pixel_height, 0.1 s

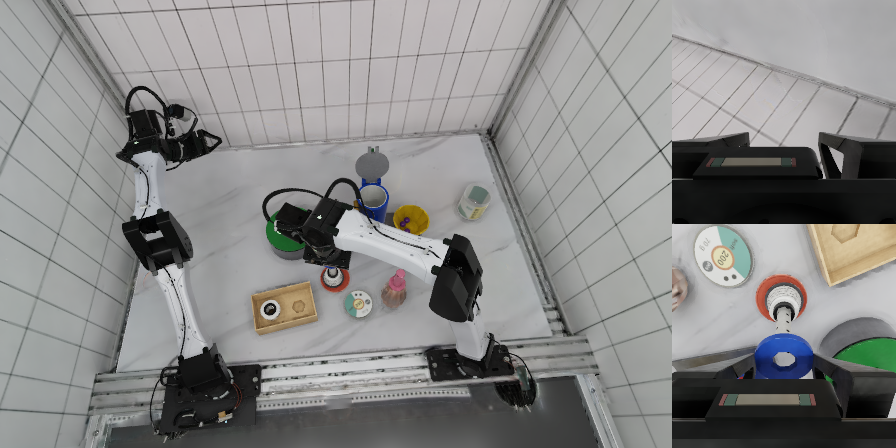R -27 784 364, 5 97 24, -98 1 19, 53. L -380 771 724, 54 53 65, -81 55 21, 66. Camera 933, -2 86 50, 100 2 0

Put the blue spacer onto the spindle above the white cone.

R331257147501500500495 L211144161500500500499
